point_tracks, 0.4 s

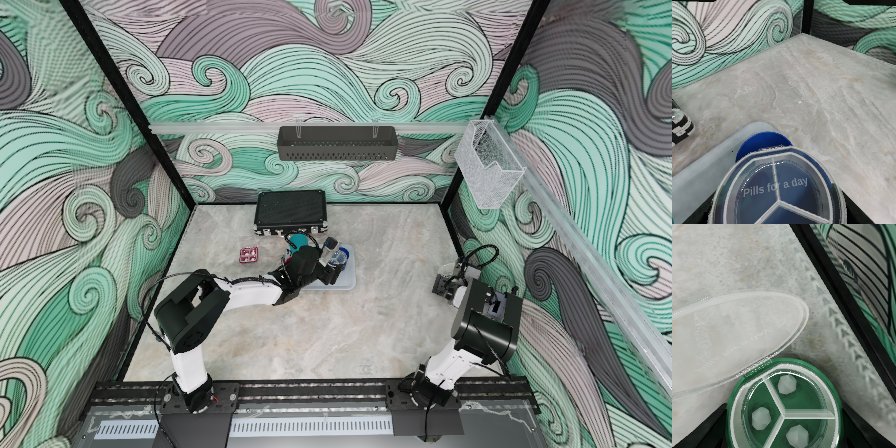R 405 221 973, 23 6 97, 93 29 -23, 74. L -4 118 913, 59 -22 78, 74 54 -41, 73. Camera 898, 1 -64 -77
0: (456.5, 292.4, 0.857)
1: (436.3, 281.6, 0.984)
2: (463.2, 290.7, 0.963)
10: (311.0, 272.2, 0.820)
11: (345.3, 267.8, 0.894)
12: (324.8, 251.4, 0.932)

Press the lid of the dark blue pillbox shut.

0: (456.5, 292.4, 0.857)
1: (437.9, 282.1, 0.983)
2: (461.6, 290.1, 0.964)
10: (308.8, 273.0, 0.816)
11: (342.4, 267.9, 0.892)
12: (324.2, 253.6, 0.927)
